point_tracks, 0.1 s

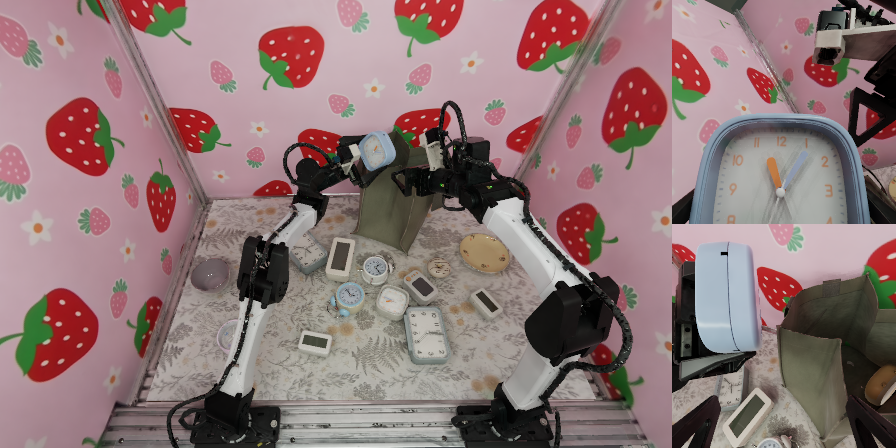R 187 -126 817, -52 -28 80, 85 -22 48, 95. L 102 -186 846, 90 -42 -12, 41 90 -11, 90. Camera 886, -2 -65 -76
0: (448.4, 182.5, 0.721)
1: (392.6, 177.4, 0.790)
2: (426.6, 170.6, 0.845)
10: (333.8, 173.1, 0.861)
11: (384.1, 171.5, 0.840)
12: (366.1, 134.3, 0.853)

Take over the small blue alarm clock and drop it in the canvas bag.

0: (446.4, 176.6, 0.712)
1: (388.2, 167.1, 0.762)
2: (419.2, 159.7, 0.827)
10: (333.9, 173.6, 0.863)
11: (380.7, 164.9, 0.844)
12: (369.2, 141.4, 0.853)
